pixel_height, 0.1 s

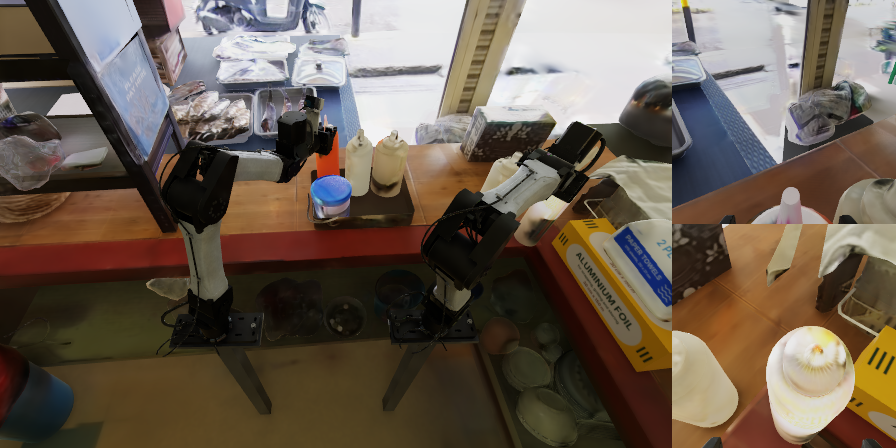R 529 536 599, 59 58 56, 69 0 -73, 64. L -19 557 829, 45 15 88, 89 -6 -45, 47. Camera 796, 1 76 65, 100 -1 0

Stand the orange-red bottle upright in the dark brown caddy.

R564179265501506499499 L326130232497500502456
